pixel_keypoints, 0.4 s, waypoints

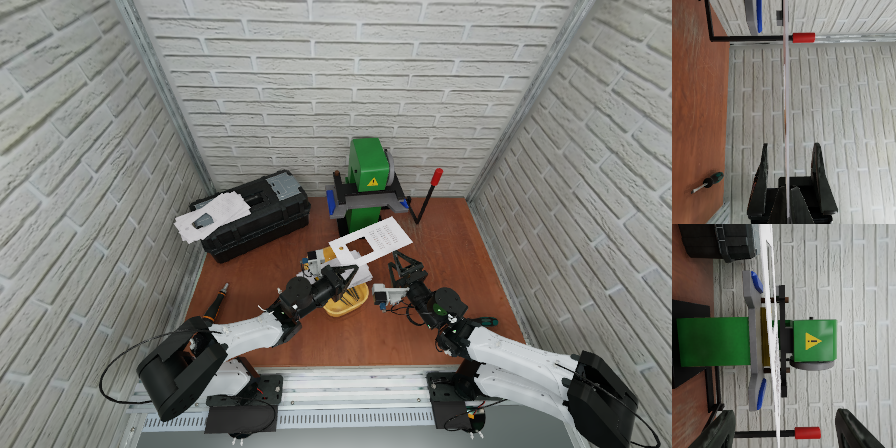R 164 103 761, -45 -72 53, 4 -61 -79, 61. L 50 125 750, 81 -46 37, 2 -61 -80, 2. Camera 900, 3 -62 -79

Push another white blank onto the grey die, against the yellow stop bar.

R584610504555568509561544501 L482604502518566508518570499
